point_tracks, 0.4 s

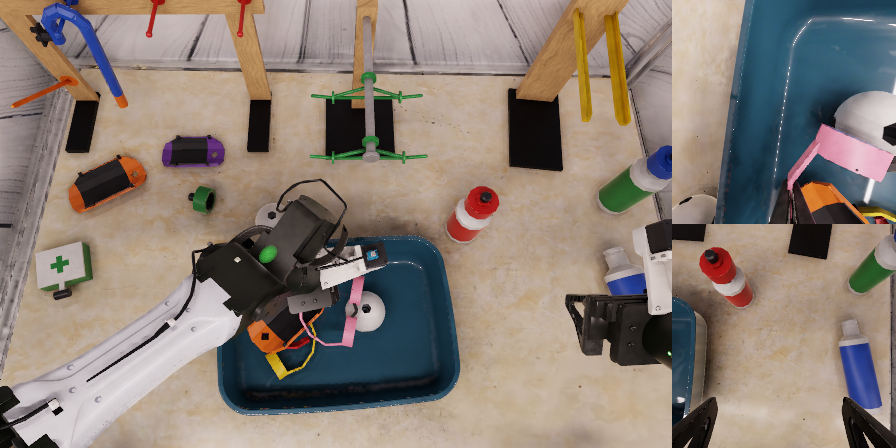R 331 92 536, -5 -21 98, 100 -4 4, 93. L -9 73 688, 40 7 91, 21 96 -17, 4. Camera 754, 0 -34 -94
0: (696.4, 350.1, 0.419)
1: (566.5, 303.6, 0.534)
2: (658.8, 299.0, 0.539)
10: (291.9, 273.5, 0.578)
11: (331.8, 279.0, 0.686)
12: (328.7, 263.8, 0.690)

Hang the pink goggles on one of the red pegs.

0: (696.4, 350.0, 0.419)
1: (566.5, 303.5, 0.534)
2: (658.8, 298.9, 0.538)
10: (289.1, 269.7, 0.559)
11: (330.4, 274.8, 0.667)
12: (327.6, 261.6, 0.671)
